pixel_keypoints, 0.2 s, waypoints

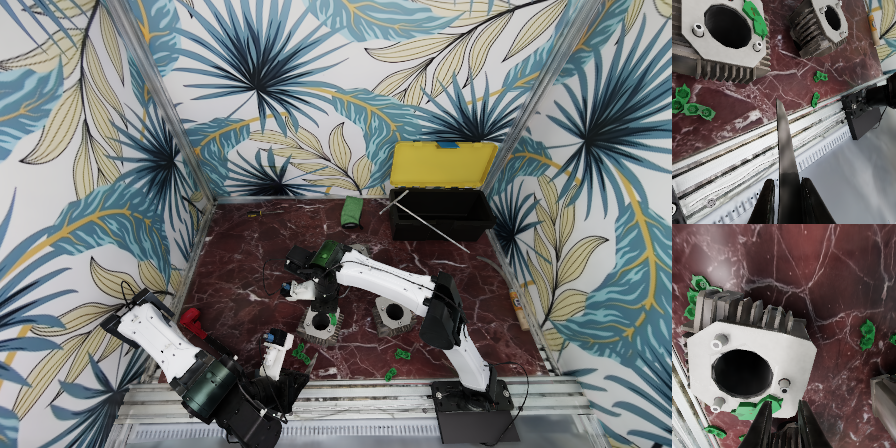R -31 224 779, -6 61 79, 8 -79 61, 19. L -78 344 625, 61 15 78, 79 -13 -60, 17. Camera 880, 1 -62 -78

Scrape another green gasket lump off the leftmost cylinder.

R490593513488633507491610514 L421755500469731508463728492
